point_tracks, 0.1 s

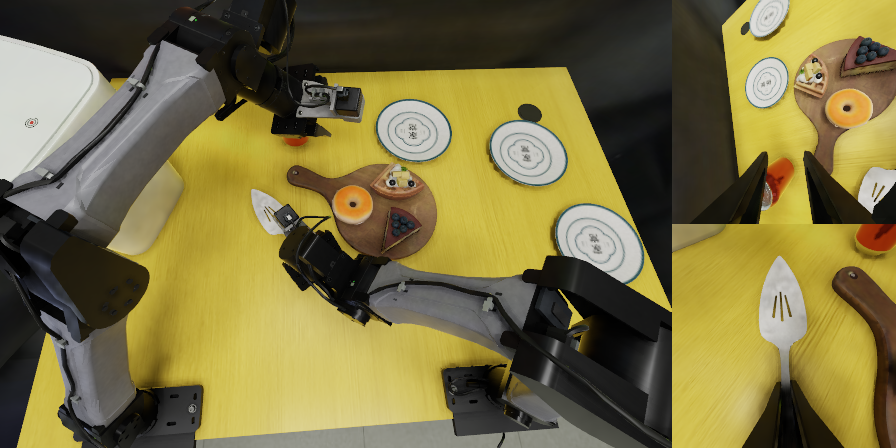R -74 46 618, -45 -23 86, 77 -59 25, 11. L -16 -176 525, 58 7 81, -19 98 6, 41. Camera 612, 3 -35 -93
0: (324.3, 267.7, 0.514)
1: (293.1, 251.6, 0.614)
2: (305.3, 242.3, 0.622)
10: (274.9, 91.2, 0.427)
11: (323.3, 138.4, 0.527)
12: (330.1, 103.0, 0.523)

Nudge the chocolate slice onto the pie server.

0: (323.0, 263.4, 0.495)
1: (292.4, 244.4, 0.595)
2: (300.7, 238.3, 0.600)
10: (275.0, 91.3, 0.427)
11: (323.4, 138.1, 0.527)
12: (330.1, 103.4, 0.523)
